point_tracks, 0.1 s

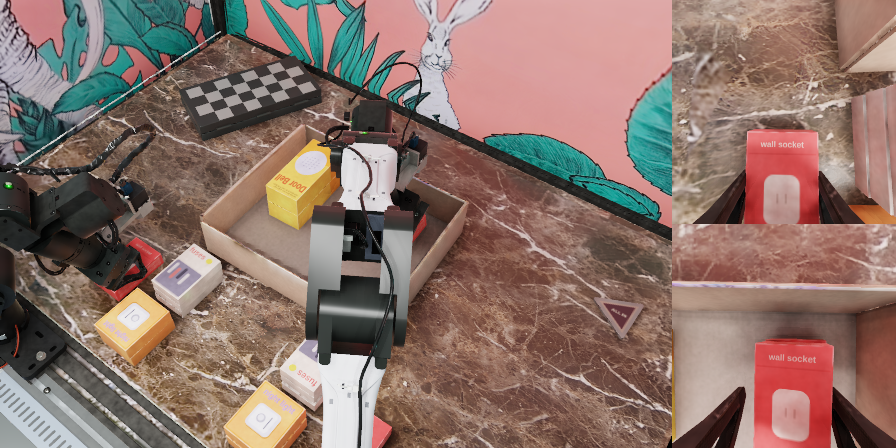R 86 -6 1007, 26 33 91, 82 43 -38, 74. L -324 60 984, 30 27 92, 80 46 -40, 57. Camera 813, 0 -65 -76
0: (375.3, 192.0, 0.897)
1: (365.7, 207.7, 1.025)
2: (416.2, 232.9, 0.988)
10: (74.5, 244.3, 0.874)
11: (143.8, 275.1, 0.969)
12: (110.6, 251.1, 1.000)

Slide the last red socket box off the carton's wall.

0: (375.5, 191.7, 0.897)
1: (366.5, 206.9, 1.024)
2: (416.6, 232.1, 0.988)
10: (74.6, 244.3, 0.874)
11: (142.2, 274.1, 0.970)
12: (112.0, 252.1, 0.998)
